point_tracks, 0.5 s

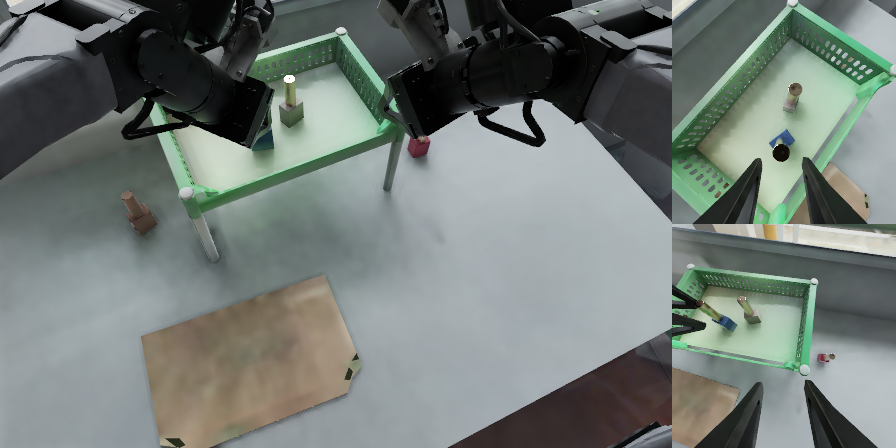R 76 -145 548, -44 -9 89, 79 -51 34, 45. L -107 -129 571, 22 1 98, 90 39 -20, 44. Camera 629, 3 -51 -86
0: (474.2, 79.4, 0.440)
1: (380.4, 110.5, 0.537)
2: (422.3, 87.1, 0.559)
10: (197.4, 88.4, 0.454)
11: (270.8, 126.4, 0.564)
12: (224.9, 108.0, 0.577)

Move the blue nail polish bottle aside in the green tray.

0: (474.4, 78.2, 0.439)
1: (380.2, 109.3, 0.536)
2: (422.4, 85.7, 0.558)
10: (205.7, 86.9, 0.468)
11: (277.3, 120.2, 0.578)
12: (232.5, 102.0, 0.592)
